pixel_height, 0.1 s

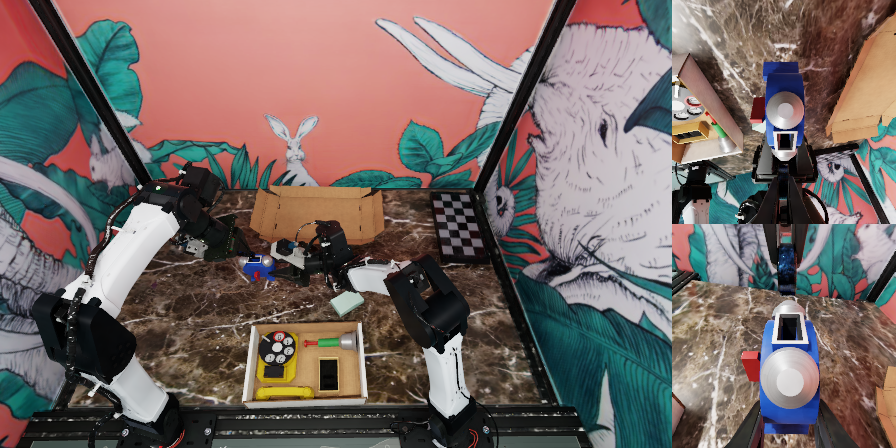R -155 740 471, -95 29 9, 4 -17 98, 32. L -207 655 456, 46 88 14, 3 -17 98, 8. Camera 870, 0 77 64, 100 0 0

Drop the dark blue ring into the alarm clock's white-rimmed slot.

R274267131501500500478 L246253211501501501496
